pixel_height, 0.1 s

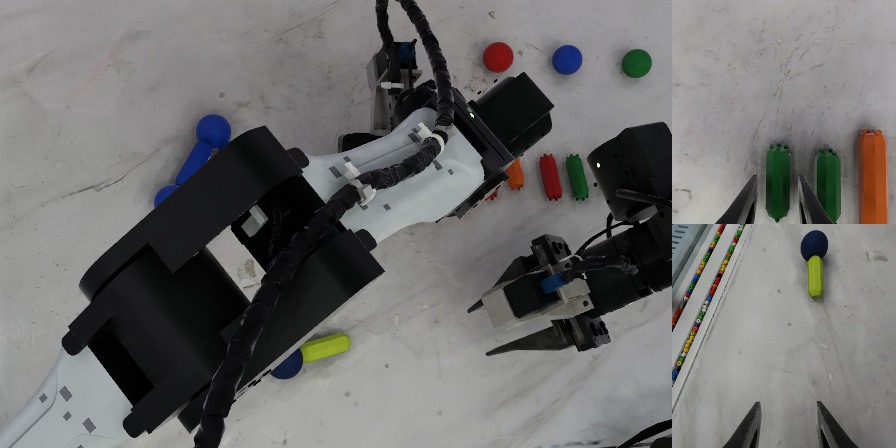R 339 678 197, -62 74 -25, -36 2 93, 39. L 229 707 356, -6 89 45, 99 1 11, 29. Camera 728, 25 89 37, 96 -27 0

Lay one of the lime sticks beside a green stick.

R490328051500500500501 L371157050500500500501
